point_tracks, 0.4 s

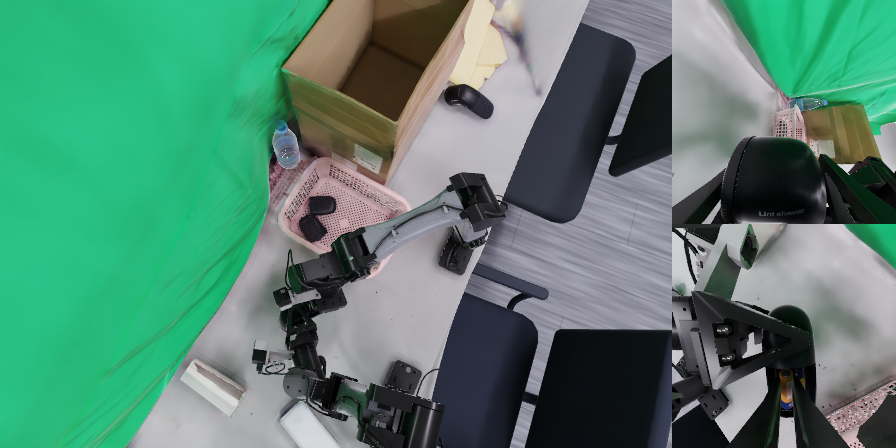R -48 180 1056, -31 55 77, -35 -82 45, 13. L -102 211 1083, -32 -82 47, 13 -53 -84, 76. Camera 1200, 0 -27 -96
0: (331.0, 278.9, 0.964)
1: (317.5, 309.9, 1.049)
2: (312.7, 296.7, 1.064)
10: (307.4, 364.0, 1.027)
11: (293.5, 306.6, 1.042)
12: (291.5, 321.5, 1.123)

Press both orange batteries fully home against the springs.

0: (330.5, 278.3, 0.961)
1: (319.1, 308.6, 1.049)
2: (314.5, 298.5, 1.060)
10: (306.8, 363.8, 1.026)
11: (292.7, 309.6, 1.058)
12: (291.4, 318.0, 1.104)
